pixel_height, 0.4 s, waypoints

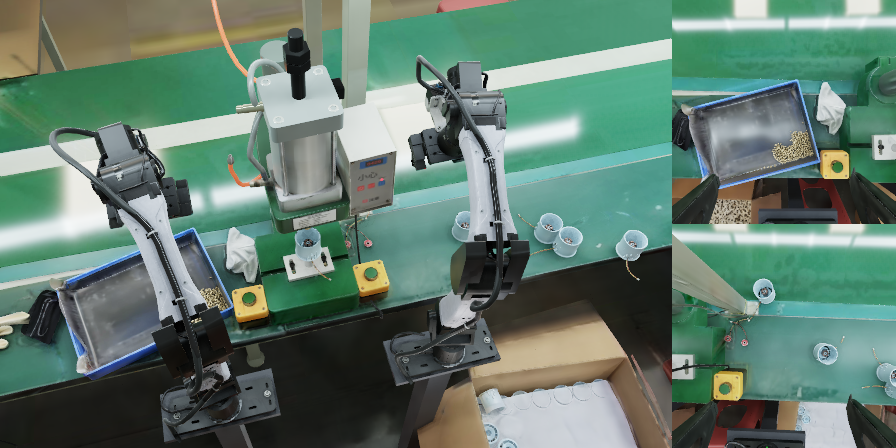R 197 901 799, -12 90 42, 96 1 27, 92. L -324 890 664, -12 88 47, 97 1 23, 92. Camera 1215, 0 82 58, 100 0 0

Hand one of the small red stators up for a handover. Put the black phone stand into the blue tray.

R433161296501489502450 L140218309501504500500
